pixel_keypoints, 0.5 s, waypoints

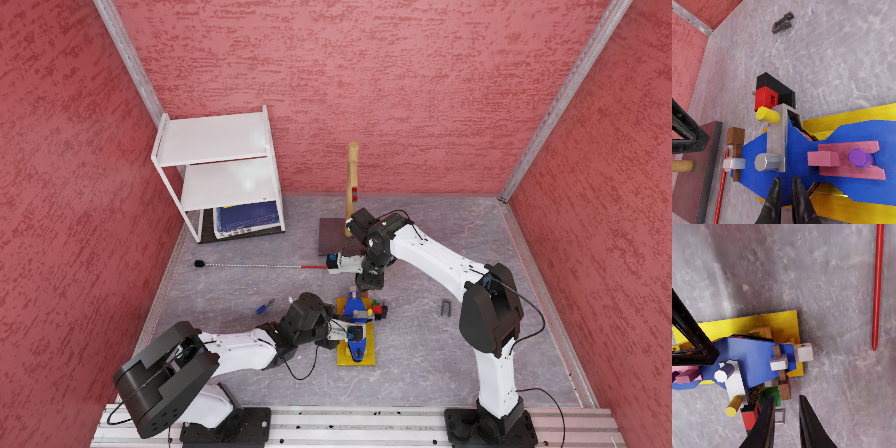R 70 165 875, -22 64 74, 13 -73 67, 18. L 30 250 855, 72 2 69, 2 100 -4, 8. Camera 901, 1 -63 -77

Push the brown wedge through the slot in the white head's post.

R539554489522607479536577504 L475658502511655503510635504
